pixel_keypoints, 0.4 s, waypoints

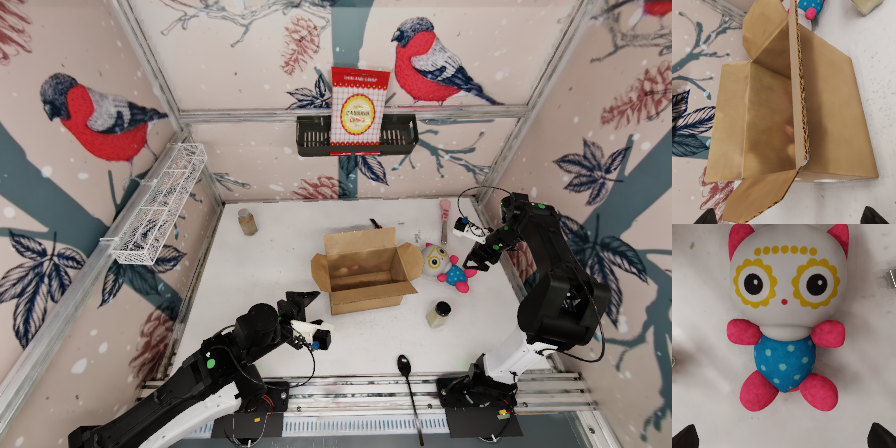R 422 99 837, -23 48 85, 62 -60 51, 87. L -47 208 666, 69 -21 69, 8 97 22, 74. Camera 874, -1 -64 -77

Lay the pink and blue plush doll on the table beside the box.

R664522502629566498643529504 L440661500483649498479602502
